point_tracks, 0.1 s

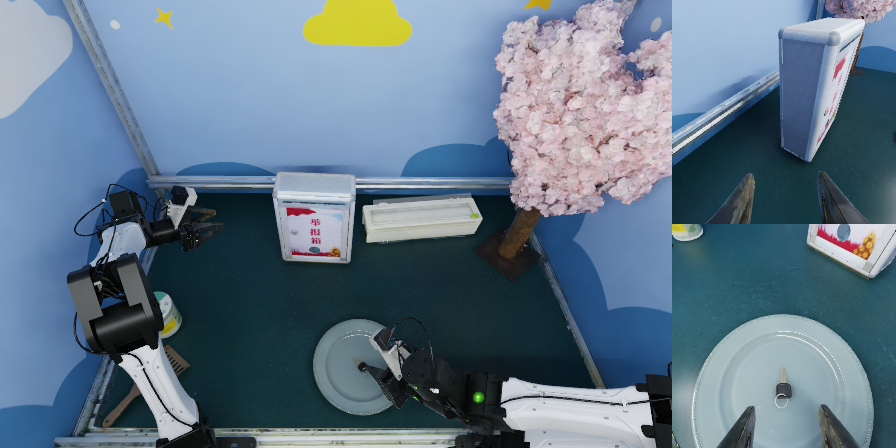R 91 293 792, -58 -6 81, 70 -54 46, 45. L -297 -11 905, 83 -25 51, 53 66 -54, 46. Camera 895, 1 -64 -76
0: (422.2, 385.1, 0.694)
1: (368.6, 373.2, 0.777)
2: (388.6, 351.4, 0.807)
10: (160.8, 232.4, 0.844)
11: (218.4, 228.8, 0.887)
12: (208.8, 210.9, 0.923)

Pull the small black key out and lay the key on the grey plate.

0: (422.1, 384.4, 0.692)
1: (368.0, 372.3, 0.774)
2: (388.3, 350.3, 0.805)
10: (160.7, 232.4, 0.844)
11: (218.3, 228.8, 0.887)
12: (208.7, 210.9, 0.923)
